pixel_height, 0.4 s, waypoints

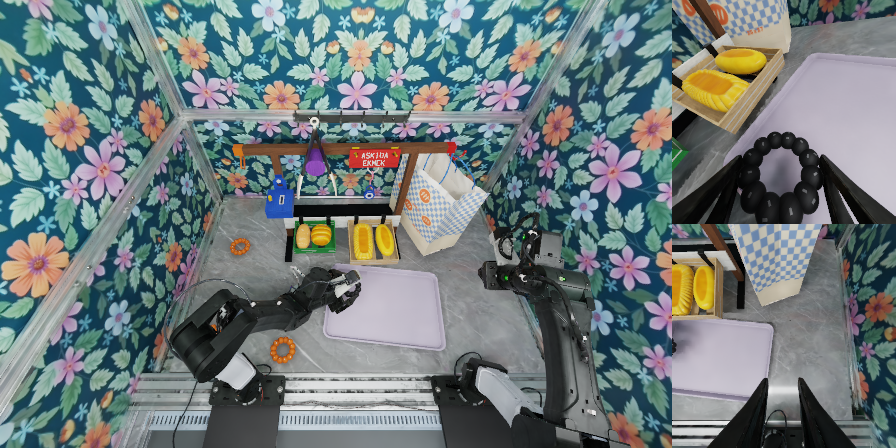R 406 645 358, -1 83 56, 100 1 0, 33. L 50 810 400, 70 50 52, 46 24 -85, 75. Camera 901, 1 78 63, 100 -1 0

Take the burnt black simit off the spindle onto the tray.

R488273256500500499499 L351288056478497485495
